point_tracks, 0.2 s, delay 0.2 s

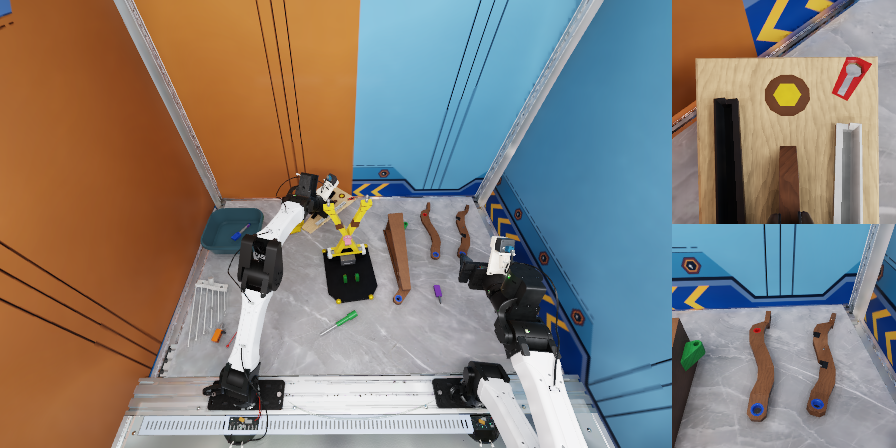R 390 92 742, 9 -52 85, 100 6 -7, 94. L -24 -75 1060, 46 -4 89, 77 52 -37, 9. Camera 876, -1 -64 -76
0: (499.3, 290.5, 0.640)
1: (459.1, 256.9, 0.746)
2: (502.8, 259.8, 0.738)
10: (313.2, 203.7, 0.953)
11: (332.7, 206.3, 1.054)
12: (326.9, 202.6, 1.065)

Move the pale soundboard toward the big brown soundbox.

0: (500.1, 289.7, 0.637)
1: (458.8, 257.0, 0.744)
2: (502.5, 259.3, 0.737)
10: (310.6, 191.8, 0.893)
11: (330.2, 188.2, 0.994)
12: (325.7, 185.7, 0.999)
